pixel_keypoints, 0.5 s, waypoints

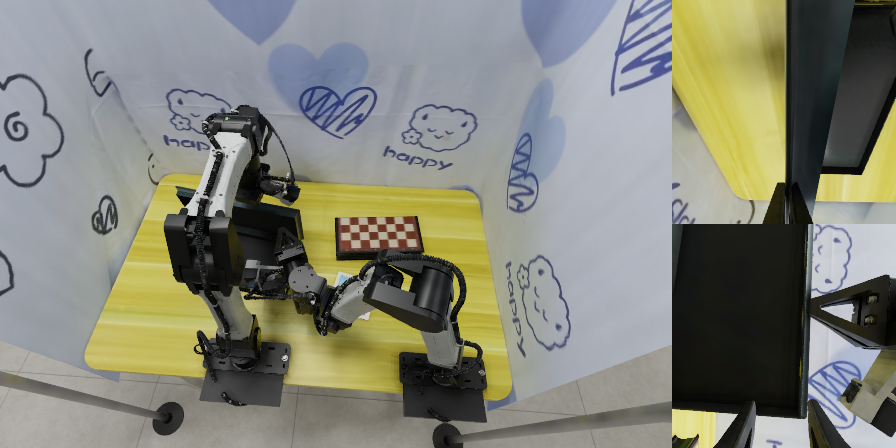R -126 30 848, -36 -78 51, -2 -54 -84, 36. L -202 -60 862, -10 45 89, -21 86 -46, 3. Camera 889, 2 -55 -83

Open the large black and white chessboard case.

R465578501454520495450505501 L415423504420472502422464499
